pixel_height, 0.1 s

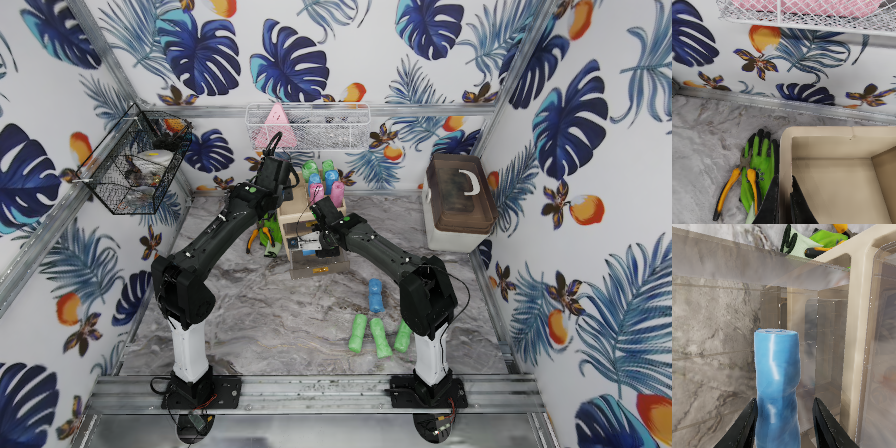R -57 742 509, -35 85 39, -14 -46 87, 42. L -190 612 636, -16 57 81, 98 1 18, 8. Camera 886, 0 78 62, 100 0 0

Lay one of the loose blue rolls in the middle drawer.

R320246133499501497501 L276187274500500500492
